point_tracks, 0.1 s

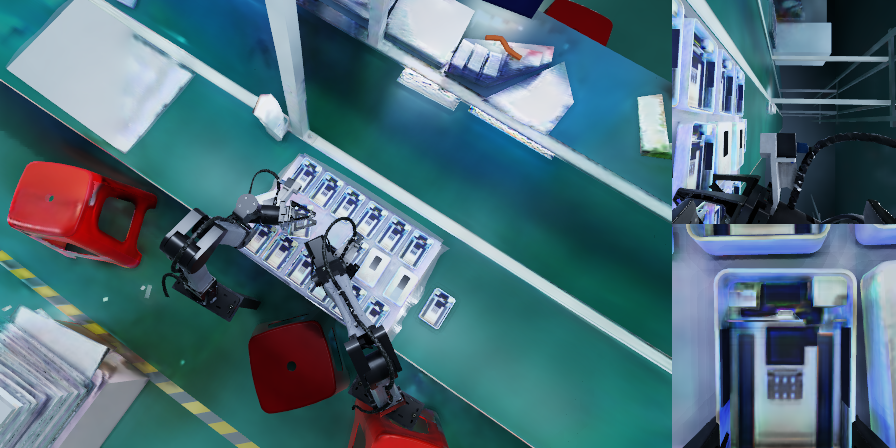R 25 111 1305, 26 -10 96, 79 60 -15, 67. L -69 -15 1227, 100 9 0, 2 -23 -97, 92. Camera 1317, 0 -22 -97
0: (333.7, 268.3, 1.190)
1: (332.8, 251.7, 1.312)
2: (355.5, 269.1, 1.299)
10: (270.1, 215.0, 1.227)
11: (311.1, 213.6, 1.172)
12: (312.6, 223.2, 1.281)

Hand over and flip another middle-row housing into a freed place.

0: (334.5, 268.8, 1.165)
1: (333.3, 250.1, 1.284)
2: (354.8, 266.9, 1.276)
10: (270.2, 215.0, 1.227)
11: (311.2, 213.6, 1.172)
12: (312.6, 223.2, 1.282)
